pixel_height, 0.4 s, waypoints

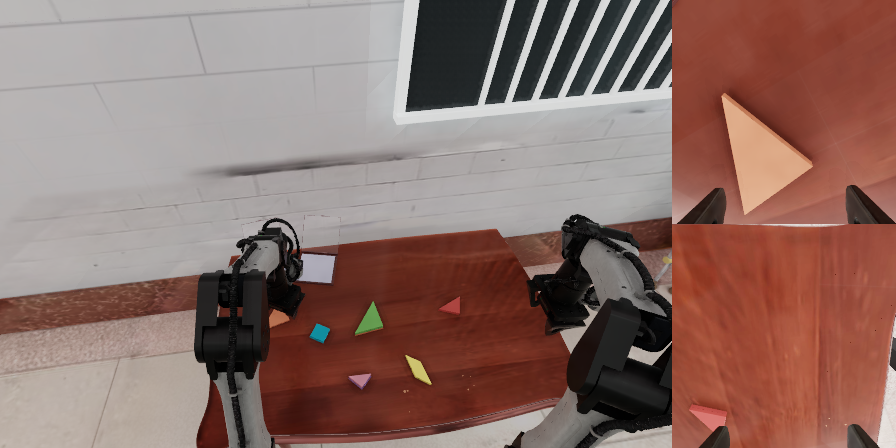R 438 690 385, -1 100 -1, 5 -1 -100, 66. L -160 786 467, 0 100 -1, 92 0 -38, 70. Camera 824, -2 71 70, 100 2 0

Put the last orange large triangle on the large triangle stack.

R543317134500500500501 L280314015500499500501
